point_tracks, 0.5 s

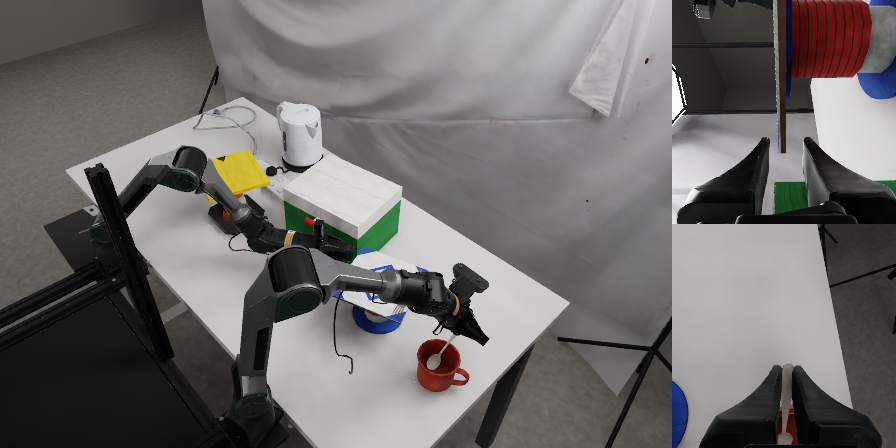R 264 202 1112, 46 37 80, 59 54 -59, 9. L 26 68 1297, 97 16 -17, 0 73 68, 26. Camera 1037, 0 -74 -68
0: (446.0, 307.3, 1.016)
1: (458.2, 317.1, 1.121)
2: (468.6, 326.3, 1.103)
10: (299.1, 244.0, 1.317)
11: (346.6, 258.8, 1.312)
12: (346.9, 245.6, 1.281)

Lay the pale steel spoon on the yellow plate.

0: (456.9, 279.3, 0.976)
1: (470.0, 294.0, 1.079)
2: (477.4, 300.2, 1.067)
10: (299.1, 243.9, 1.317)
11: (346.6, 258.8, 1.312)
12: (346.9, 245.5, 1.281)
